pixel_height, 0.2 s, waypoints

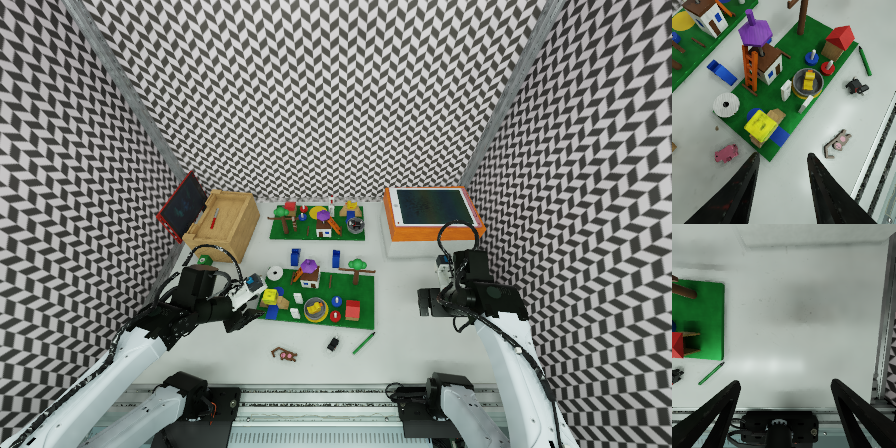R 267 640 255, 0 94 35, 100 0 0, 91. L -223 658 257, 54 76 36, 53 3 -85, 47. Camera 795, -1 77 64, 100 1 0

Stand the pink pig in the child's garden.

R438303155500500500499 L248301137508482492501
